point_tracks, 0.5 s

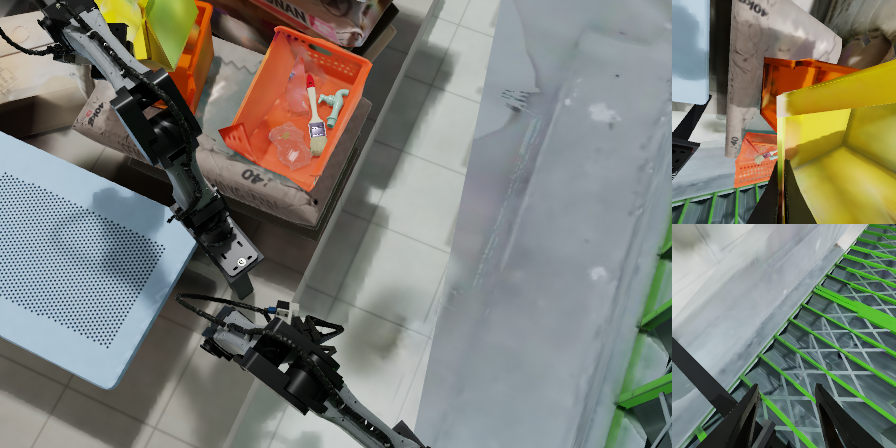R -4 228 1354, 87 -6 48, 25 -80 -55, 55. L -393 -310 1328, 18 2 98, 4 -100 1, 4. Camera 1429, 0 -36 -93
0: (278.1, 349.3, 1.297)
1: (329.5, 353.3, 1.375)
2: (338.9, 326.3, 1.333)
10: (98.8, 45.9, 1.210)
11: (131.6, 56.5, 1.328)
12: (131.1, 69.1, 1.328)

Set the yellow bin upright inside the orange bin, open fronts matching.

0: (278.1, 349.3, 1.297)
1: (329.5, 353.4, 1.375)
2: (338.9, 326.3, 1.333)
10: (108.9, 47.1, 1.226)
11: (124.6, 58.6, 1.346)
12: (123.3, 68.7, 1.345)
